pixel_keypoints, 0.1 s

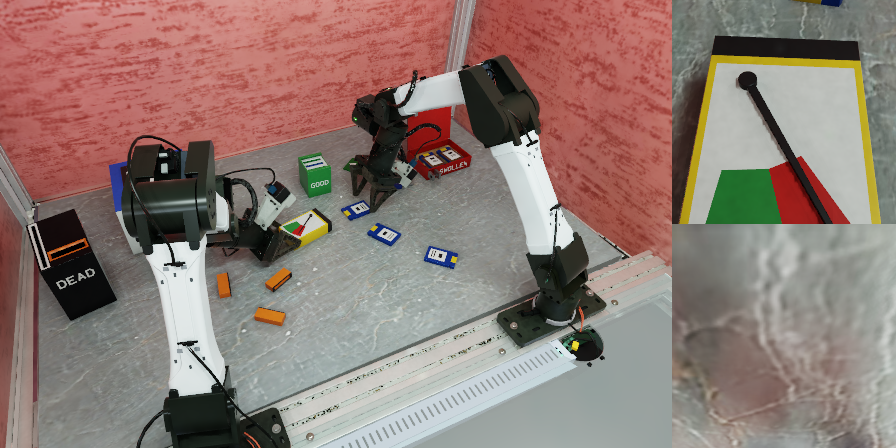R 67 -56 1078, -30 81 51, 51 59 -63, 67. L -104 25 991, 65 6 76, 62 52 -58, 60. Camera 701, -1 -74 -67

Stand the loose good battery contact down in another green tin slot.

R547400501520454500541486499 L405514500460532503441506498
